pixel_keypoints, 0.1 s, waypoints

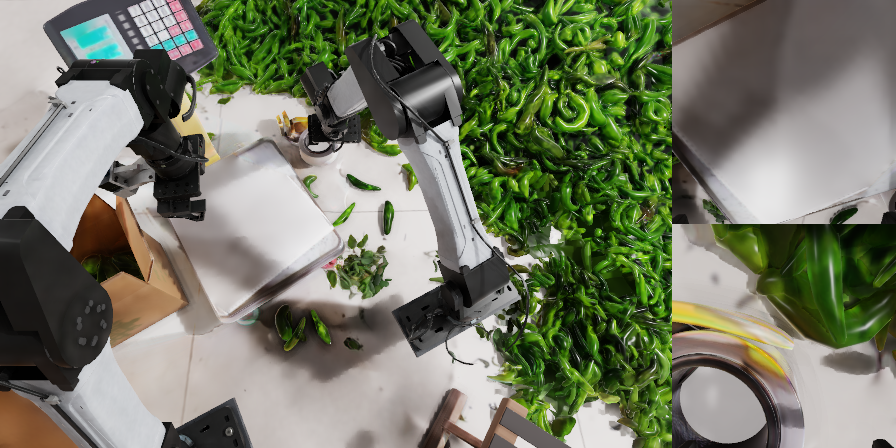R -4 -220 906, -1 -2 100, 100 -4 1, 76. L -236 -52 618, 0 39 92, -15 -91 39, 87. Camera 830, -1 -38 -93

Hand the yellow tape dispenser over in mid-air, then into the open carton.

R499351500478371499518368500 L331393497361413499361498495
